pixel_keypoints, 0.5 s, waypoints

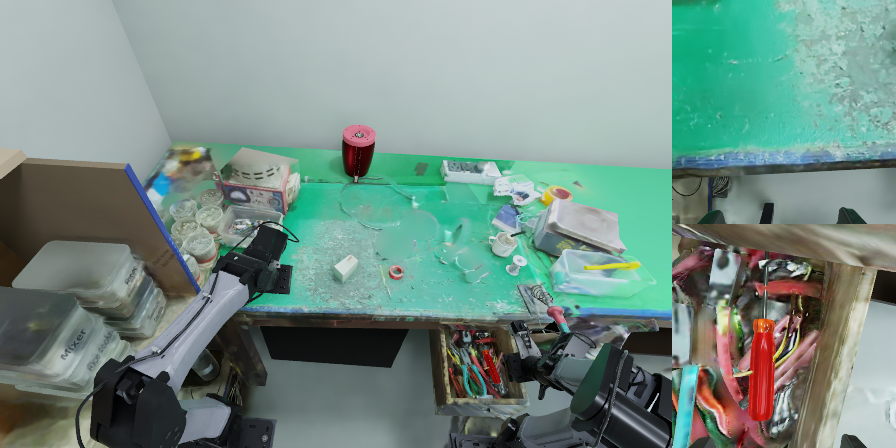R 505 386 875, 3 24 97, 99 -15 0, 60. L -156 143 793, 1 22 97, 100 7 -3, 54. Camera 868, 3 -67 -74

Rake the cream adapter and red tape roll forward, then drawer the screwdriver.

R702715495661705495692699496 L429579500456584500425581500
